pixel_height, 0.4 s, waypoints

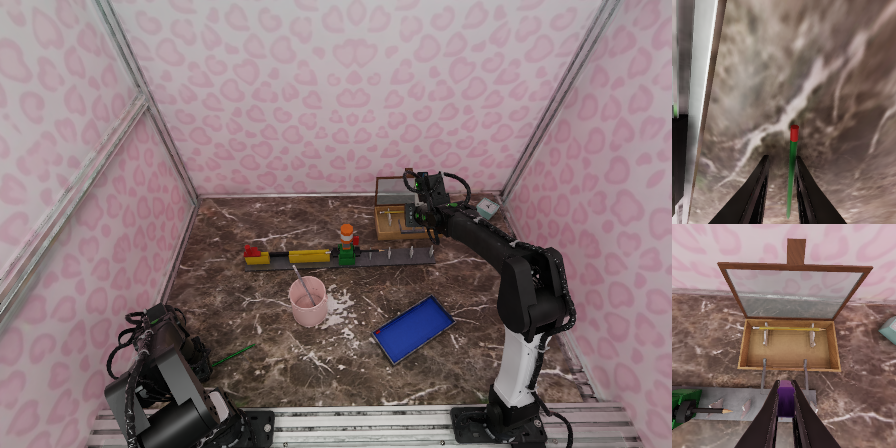R 232 732 639, -3 73 68, 100 -1 5, 14. L -339 869 234, 3 100 -3, -49 4 87, 29. Camera 883, -1 77 63, 100 1 0

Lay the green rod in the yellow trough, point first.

R420239132502501501486 L202370012504501504499
